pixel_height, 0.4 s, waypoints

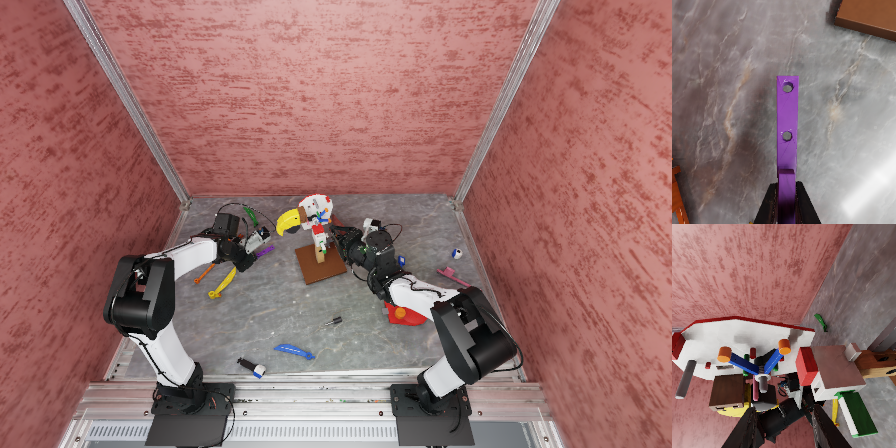R -2 667 514, -67 15 72, 15 99 -7, 34. L -281 832 535, 23 89 40, 65 16 -74, 9. Camera 889, 0 77 64, 100 0 0

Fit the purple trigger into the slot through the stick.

R337260189459462497499 L262276124561498526491
